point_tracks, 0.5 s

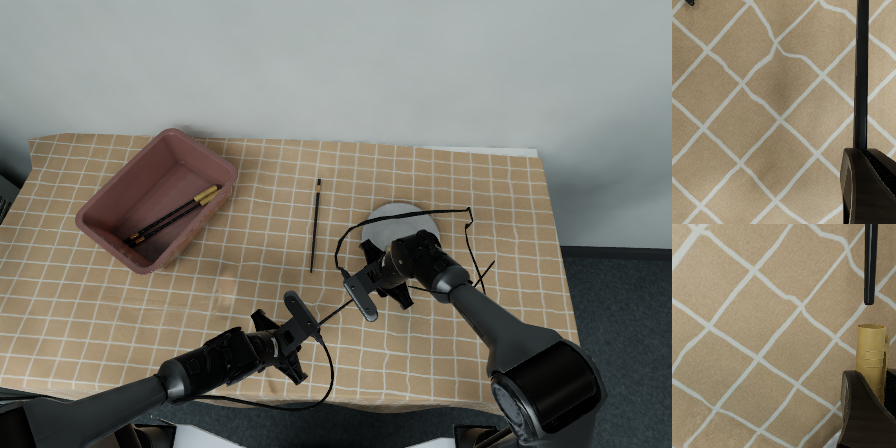R 78 118 838, -19 33 92, -56 -81 17, 16. L -79 224 790, 29 18 94, 60 74 -32, 5. Camera 874, 0 -41 -91
0: (393.5, 268.6, 0.727)
1: (379.6, 289.7, 0.835)
2: (369.5, 274.9, 0.841)
10: (266.6, 348.2, 0.677)
11: (298.4, 346.9, 0.786)
12: (291.1, 336.3, 0.794)

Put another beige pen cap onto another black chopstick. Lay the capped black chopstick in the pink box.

0: (392.4, 270.5, 0.727)
1: (376.7, 288.6, 0.836)
2: (370.7, 280.0, 0.840)
10: (266.7, 348.2, 0.677)
11: (297.7, 346.0, 0.787)
12: (291.8, 337.3, 0.793)
